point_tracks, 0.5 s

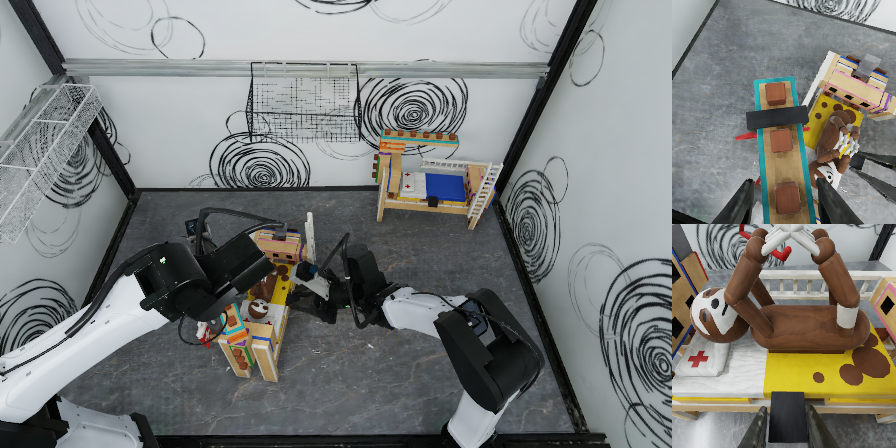R -86 167 862, -90 17 40, 14 -76 63, 24. L -217 103 703, -22 1 98, 94 -26 21, 44. Camera 897, 1 -64 -77
0: (346.5, 294.5, 0.814)
1: (294.9, 308.6, 0.848)
2: (299.0, 290.9, 0.876)
10: (208.6, 292.1, 0.586)
11: (233.1, 276.4, 0.710)
12: (197.1, 286.6, 0.697)

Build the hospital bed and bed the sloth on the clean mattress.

0: (346.5, 294.6, 0.814)
1: (293.9, 312.8, 0.842)
2: (299.9, 287.2, 0.883)
10: (214.9, 287.6, 0.592)
11: (240.8, 273.6, 0.715)
12: (204.8, 282.0, 0.704)
